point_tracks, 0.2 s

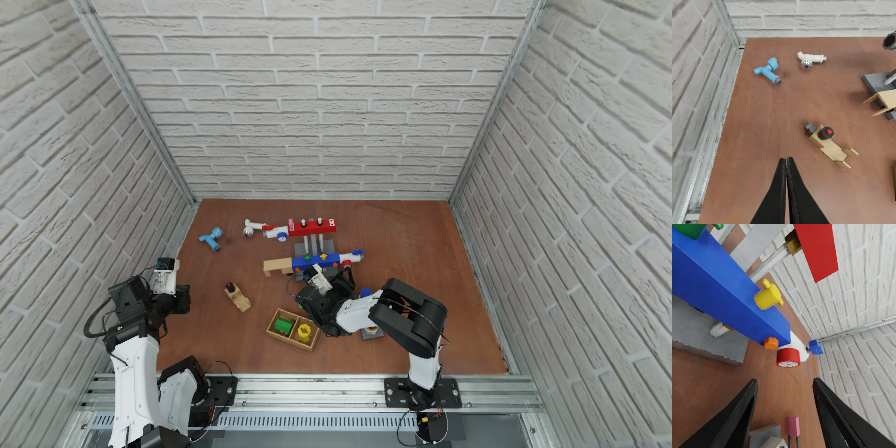R 21 167 906, 29 -53 79, 54 -59 -60, 55. L -433 186 801, 1 -18 98, 100 1 -1, 0. Camera 889, 0 -64 -77
0: (331.1, 303.3, 0.811)
1: (336.2, 280.8, 0.928)
2: (349.0, 269.6, 0.883)
10: (158.8, 308.6, 0.683)
11: (188.6, 288.7, 0.801)
12: (181.7, 288.7, 0.801)

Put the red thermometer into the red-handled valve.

0: (331.1, 303.1, 0.810)
1: (337.0, 280.6, 0.928)
2: (349.6, 269.6, 0.882)
10: (158.9, 308.7, 0.683)
11: (188.7, 288.8, 0.801)
12: (181.7, 288.8, 0.801)
